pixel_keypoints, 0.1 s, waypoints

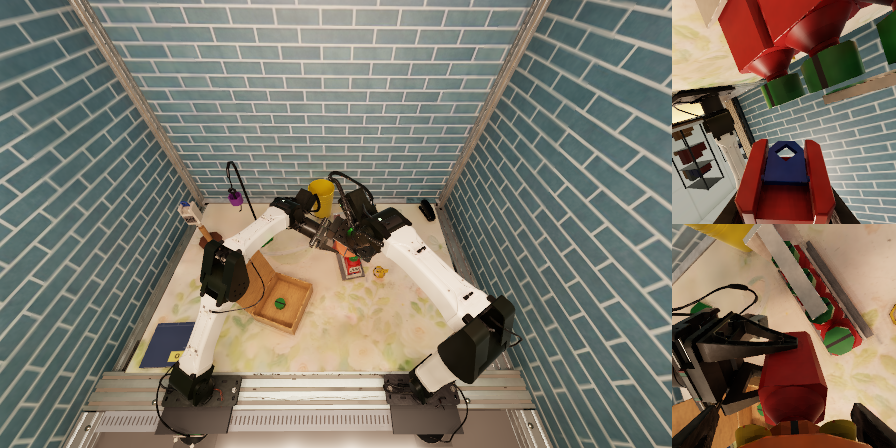R 30 55 693, -26 21 94, 84 54 11, 96. L 13 68 752, 88 48 3, 46 -85 25, 46. Camera 801, 1 -64 -77

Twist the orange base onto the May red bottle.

R525518489496514491525541491 L471507509507522514498543515
